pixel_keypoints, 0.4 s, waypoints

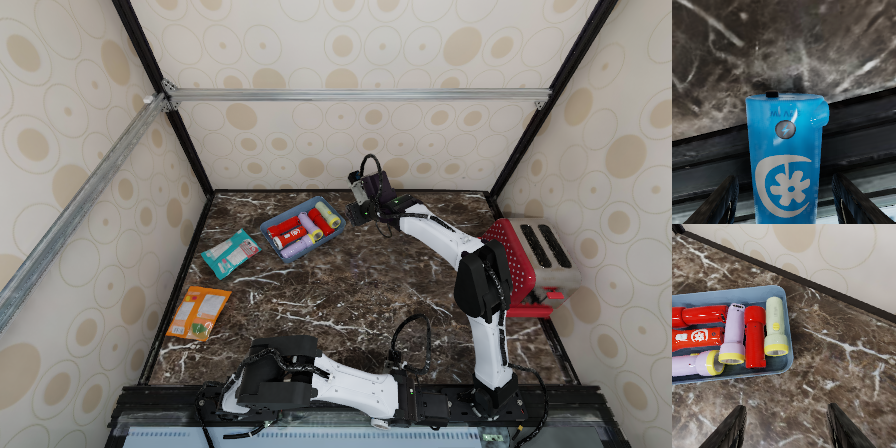R 60 -45 944, -38 -5 93, 86 -38 33, 57. L 118 445 747, 2 49 87, 97 20 -13, 64. Camera 879, 1 -63 -78

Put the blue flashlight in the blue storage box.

R567488503538502510561491506 L554769500564773500531760500
